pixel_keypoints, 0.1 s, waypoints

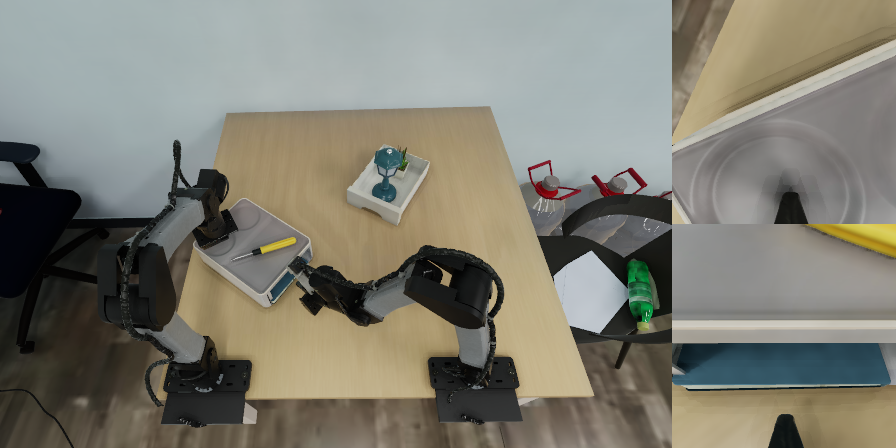R -94 160 972, -66 -9 75, 59 -68 44, 0. L -311 39 993, -12 35 93, 86 -43 27, 0. Camera 930, -3 -56 -83

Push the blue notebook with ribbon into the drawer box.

R492611513460602511466591515 L377501505391523503384528503
